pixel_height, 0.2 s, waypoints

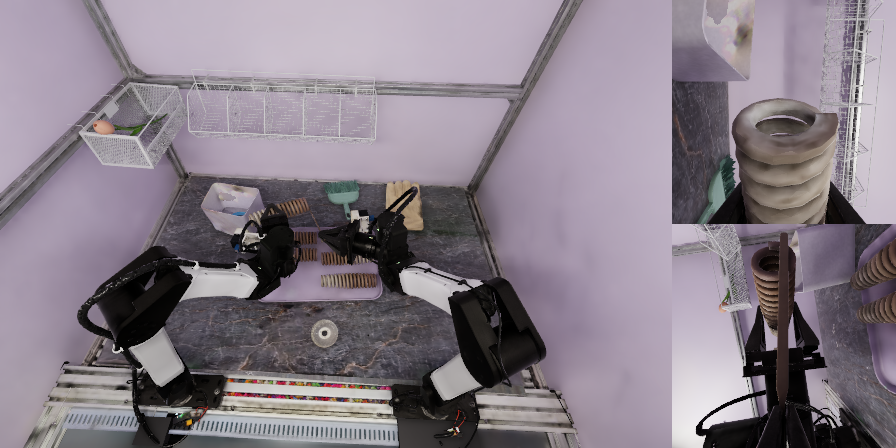R -23 609 441, -92 14 36, 8 98 -18, 5. L -165 626 523, -27 8 96, -2 -100 8, 47. Camera 824, 1 79 62, 100 -1 0

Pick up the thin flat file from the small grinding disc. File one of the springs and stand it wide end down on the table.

R322235223502498501495 L273214198500500500454
